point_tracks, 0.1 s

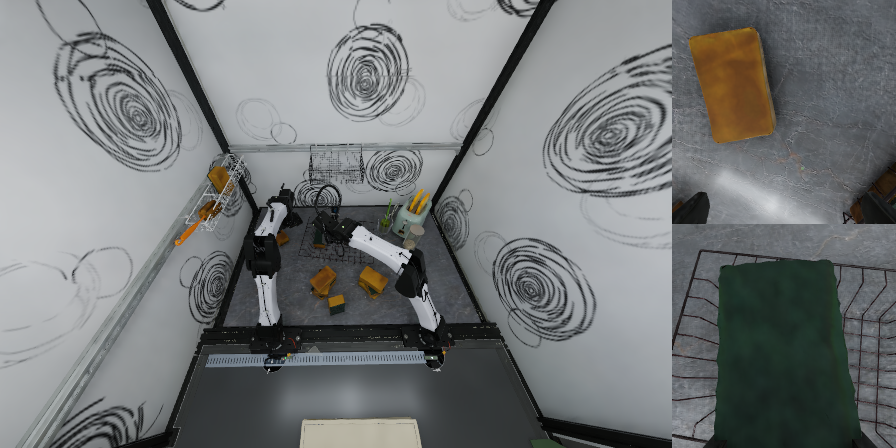R -9 45 850, -6 0 100, 100 0 6, 54. L -246 21 973, -16 43 89, 86 -39 34, 89. Camera 889, 0 -64 -77
0: (335.3, 235.6, 0.731)
1: (325.8, 233.9, 0.848)
2: (342.0, 233.9, 0.853)
10: (286.6, 217.4, 0.866)
11: (298.2, 224.0, 0.992)
12: (278.3, 232.4, 0.955)

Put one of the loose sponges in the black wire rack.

0: (330.7, 235.0, 0.770)
1: (327.8, 232.6, 0.890)
2: (335.8, 233.3, 0.890)
10: (280.9, 216.8, 0.864)
11: (291.5, 221.6, 0.993)
12: (272.3, 231.8, 0.949)
